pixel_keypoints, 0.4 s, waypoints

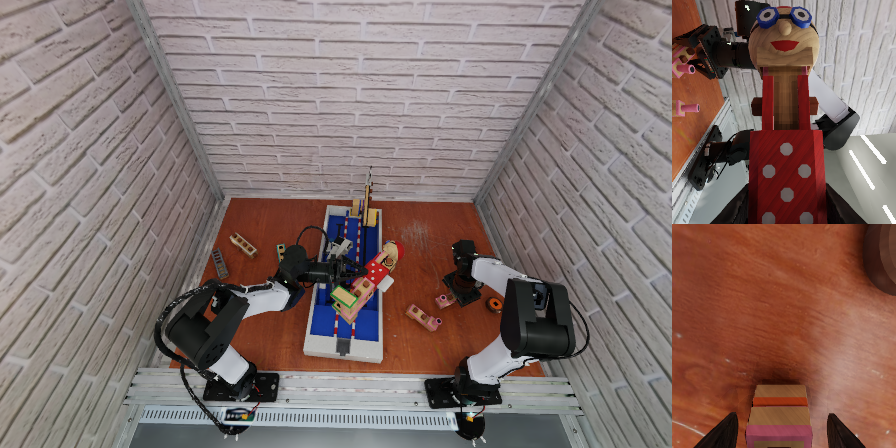R 415 242 920, 21 55 81, 36 72 -59, 56. L 73 138 719, 99 5 -11, -5 -60 -80, 46. Camera 890, 1 -63 -78

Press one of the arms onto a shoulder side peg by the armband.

R627586500617599487624613514 L483571501528575526527579475
